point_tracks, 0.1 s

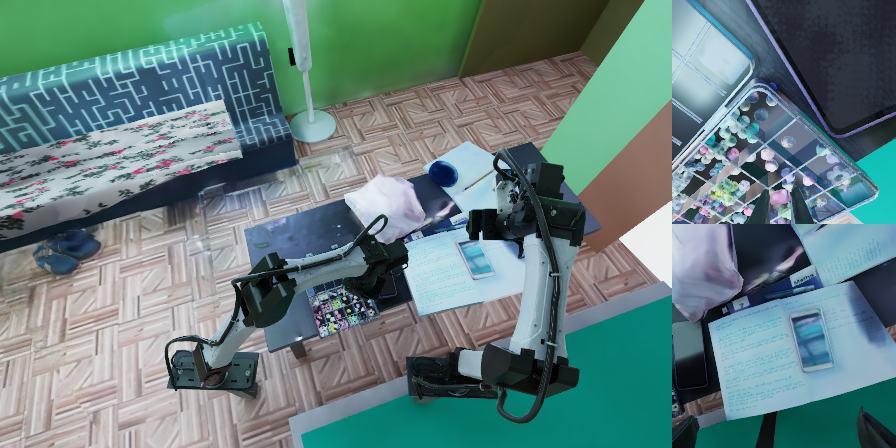R 348 8 793, 1 6 100, 100 1 -1, 92. L 68 196 986, -4 53 85, 90 38 -20, 11. Camera 993, -1 -52 -85
0: (517.3, 224.0, 0.674)
1: (465.6, 227.3, 0.794)
2: (515.6, 227.5, 0.793)
10: (364.7, 277.0, 0.884)
11: (365.2, 296.3, 0.983)
12: (355.2, 291.7, 0.989)

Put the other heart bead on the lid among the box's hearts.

0: (517.3, 224.0, 0.673)
1: (465.6, 227.2, 0.794)
2: (515.5, 227.4, 0.793)
10: (370.9, 280.9, 0.867)
11: (371.0, 299.3, 0.967)
12: (364.2, 296.4, 0.971)
